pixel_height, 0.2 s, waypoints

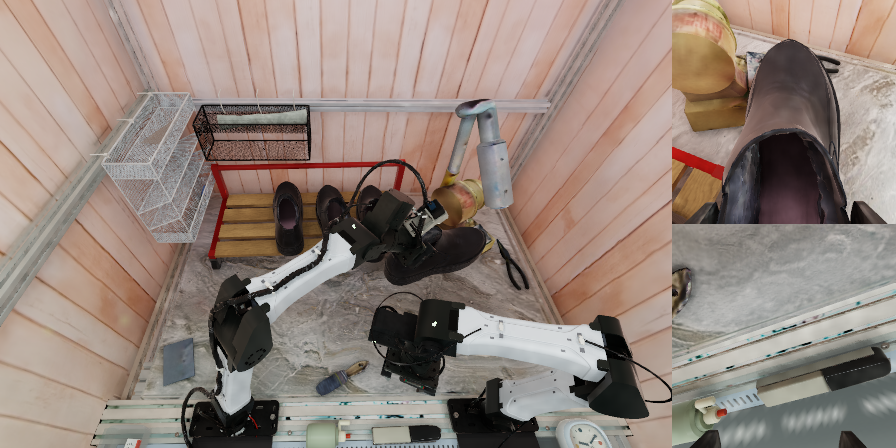R 155 739 170, -7 98 -16, 93 0 -36, 61. L 215 600 443, 75 56 35, 40 2 -91, 68. Camera 871, 1 77 64, 100 -1 0

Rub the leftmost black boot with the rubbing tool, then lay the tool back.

R404381132500500500499 L407256242493518506459
